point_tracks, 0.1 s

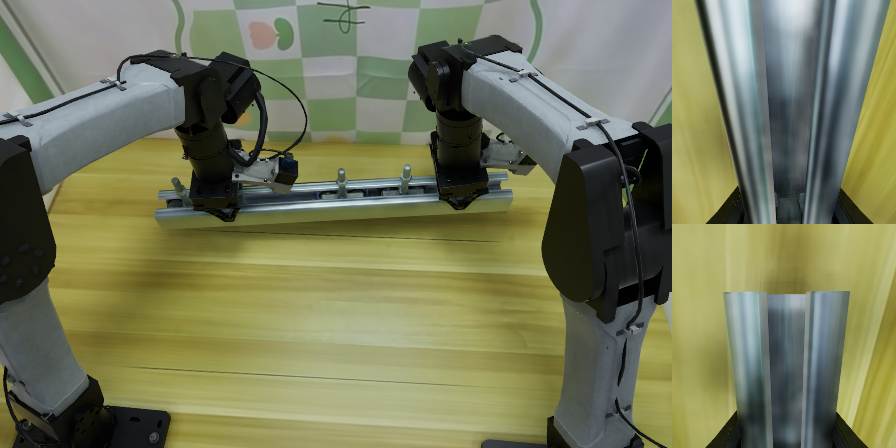R 188 -52 735, 20 49 85, 4 86 -51, 53. L -166 -34 737, 2 50 86, 4 86 -50, 53. Camera 695, -3 -51 -86
0: (458.7, 140.9, 0.633)
1: (453.4, 171.4, 0.753)
2: (461.2, 210.0, 0.717)
10: (209.9, 153.5, 0.633)
11: (227.6, 222.1, 0.719)
12: (230.8, 183.0, 0.755)

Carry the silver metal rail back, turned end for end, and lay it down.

0: (464.7, 130.0, 0.614)
1: (459.0, 168.2, 0.728)
2: (459.6, 186.5, 0.714)
10: (212.6, 132.5, 0.641)
11: (231.5, 188.9, 0.741)
12: (234.9, 171.9, 0.755)
